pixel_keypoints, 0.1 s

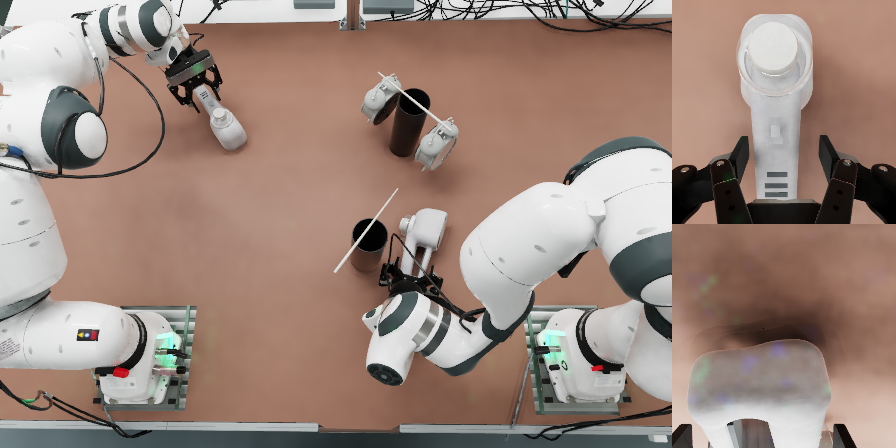R 201 101 1020, 31 -50 81, -95 -24 22, 84. L -365 -343 1143, 21 57 79, -82 55 -18, 65. Camera 1041, -2 -32 -95

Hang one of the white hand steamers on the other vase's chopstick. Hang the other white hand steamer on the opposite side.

R570602513597567515559552513 L355266506362333506390308506
